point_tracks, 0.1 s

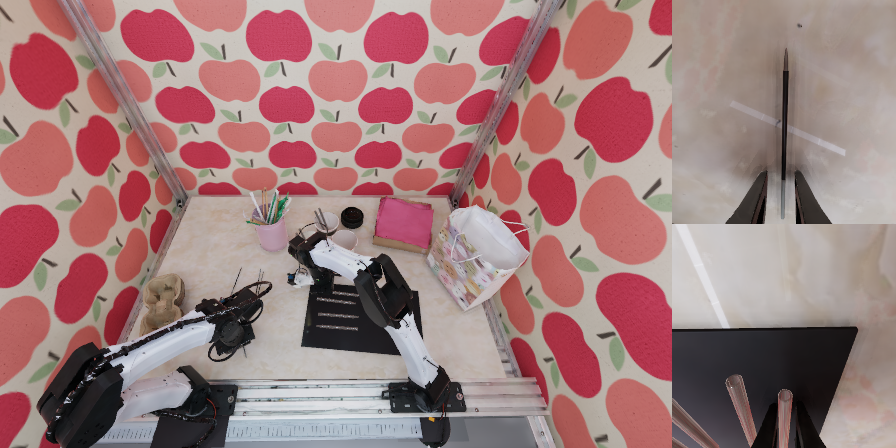R -27 220 943, 17 63 76, 10 -78 62, 12. L -280 349 838, -6 56 83, 89 -34 30, 19. Camera 890, 1 -63 -78
0: (320.0, 272.2, 0.852)
1: (327.3, 294.8, 0.933)
2: (328.5, 286.0, 0.953)
10: (231.2, 332.4, 0.739)
11: (247.5, 339.1, 0.844)
12: (234.4, 345.3, 0.833)

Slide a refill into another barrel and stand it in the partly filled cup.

0: (319.8, 272.4, 0.850)
1: (327.2, 293.6, 0.934)
2: (328.0, 288.1, 0.947)
10: (232.2, 332.1, 0.743)
11: (248.5, 338.4, 0.849)
12: (235.4, 344.5, 0.837)
